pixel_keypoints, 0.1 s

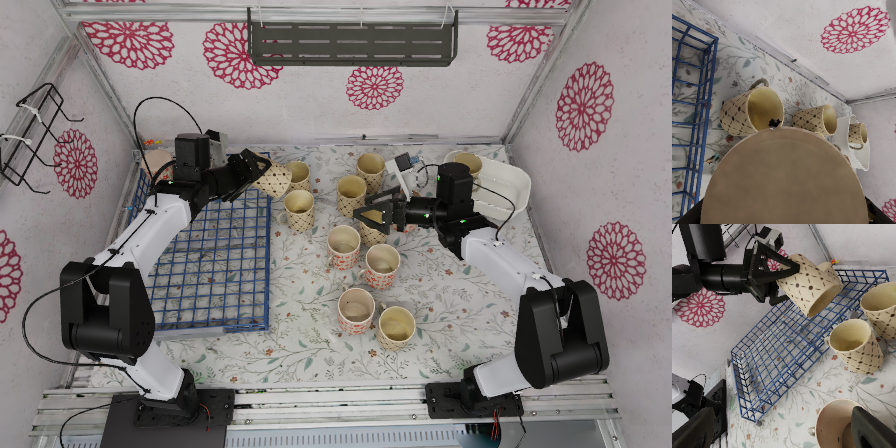R 62 -37 811, -95 -9 28, 30 -31 90, 91. L -183 -119 894, 52 -27 81, 68 -44 -58, 76. Camera 913, 1 -52 -85

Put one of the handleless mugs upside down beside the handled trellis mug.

R593497504528515527545489525 L379421500423405527406418493
